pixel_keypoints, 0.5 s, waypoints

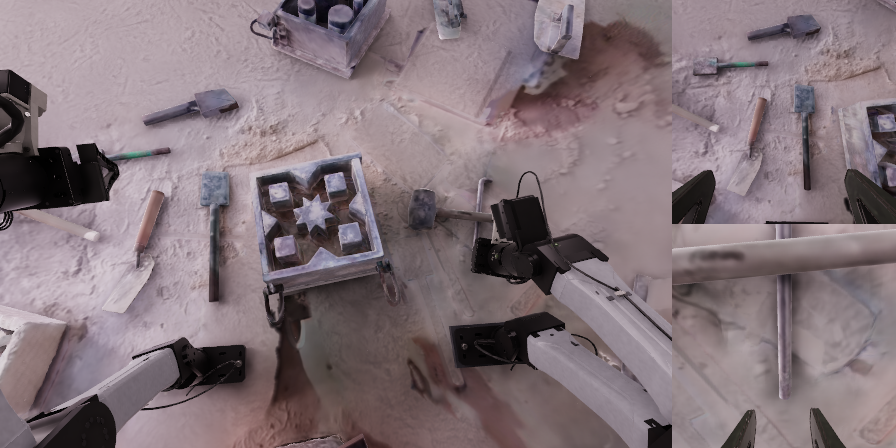R 313 74 726, 4 10 99, 98 17 -5, 38. L -348 -67 462, -4 -23 97, 99 -10 2, 92. Camera 773, 0 -28 -96

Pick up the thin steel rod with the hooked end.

R661559579627554567650561567
